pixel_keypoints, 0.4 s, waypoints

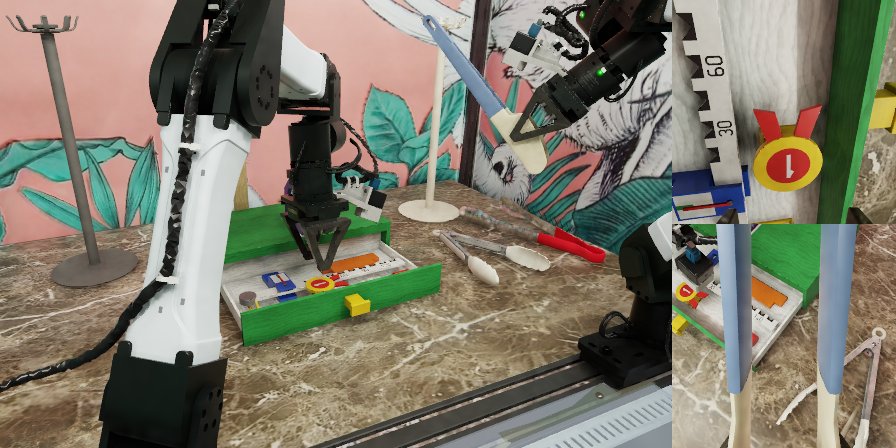R 272 -136 721, -66 54 53, 47 -25 85, 39. L -28 48 720, 5 96 26, 44 21 -87, 53. Camera 410, 0 -92 -38

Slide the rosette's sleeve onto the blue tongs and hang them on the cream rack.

R760278500682363523684362477 L478443507495573507472551511
